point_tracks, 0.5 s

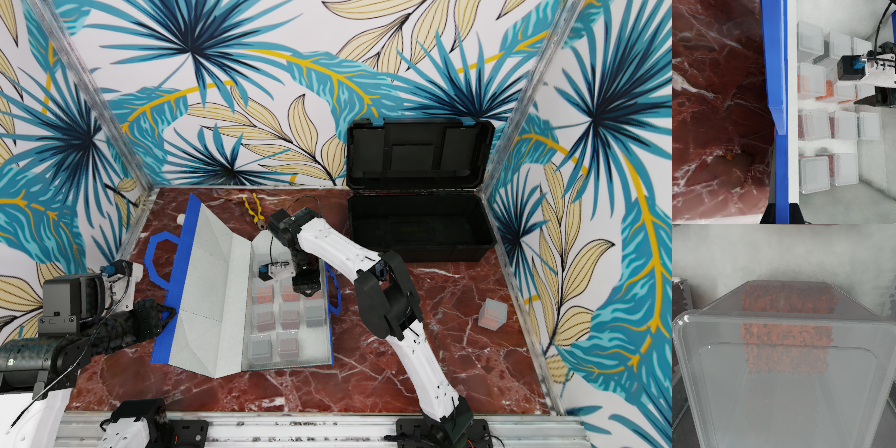R -73 160 924, 1 64 77, -10 -77 63, 51. L -321 171 676, 33 -1 94, 89 -34 -32, 5. Camera 884, 1 -62 -78
0: (304.4, 259.5, 0.831)
1: (308.8, 297.1, 0.901)
2: (307.6, 273.5, 0.946)
10: (110.3, 332.0, 0.563)
11: (173.7, 311.4, 0.672)
12: (164.2, 314.7, 0.680)

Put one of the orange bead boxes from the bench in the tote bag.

0: (307.2, 258.1, 0.830)
1: (311.2, 297.5, 0.898)
2: (310.0, 270.4, 0.949)
10: (110.4, 331.9, 0.563)
11: (172.7, 311.6, 0.673)
12: (165.1, 314.3, 0.679)
